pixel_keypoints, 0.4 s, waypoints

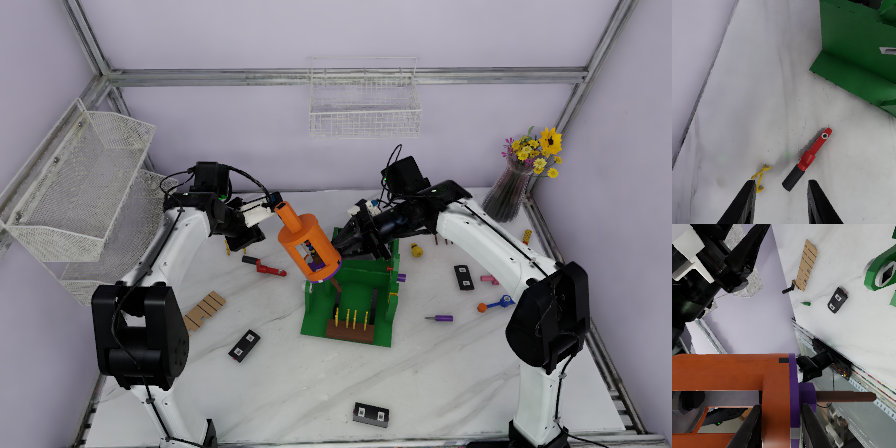R 4 51 758, -89 43 17, 46 73 50, 24. L -183 14 900, 35 17 92, 42 85 -31, 37. Camera 878, 0 -64 -77

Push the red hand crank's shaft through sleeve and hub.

R558499500500533508504544492 L388506514414558497414522511
